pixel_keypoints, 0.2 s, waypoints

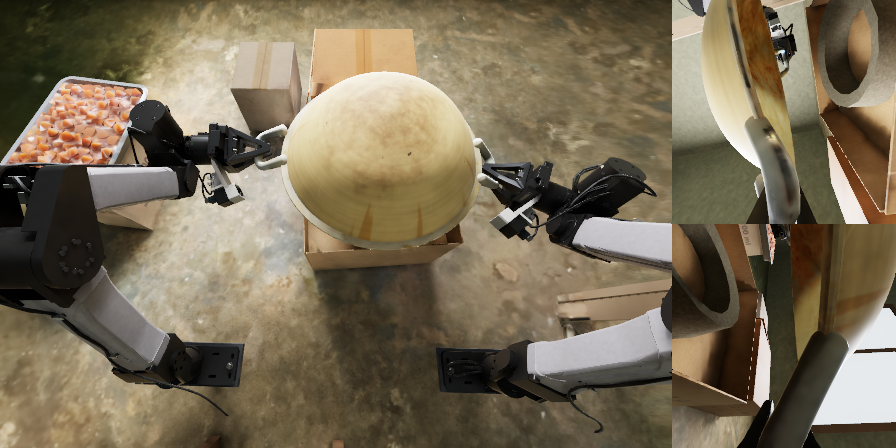R 302 -105 522, -88 -45 18, 2 -40 -92, 12. L -143 -148 521, 100 -1 1, -1 14 99, 12. Camera 762, -1 -34 -94

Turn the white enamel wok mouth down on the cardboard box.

R707458514646422510651414530 L373392515433387513431381536
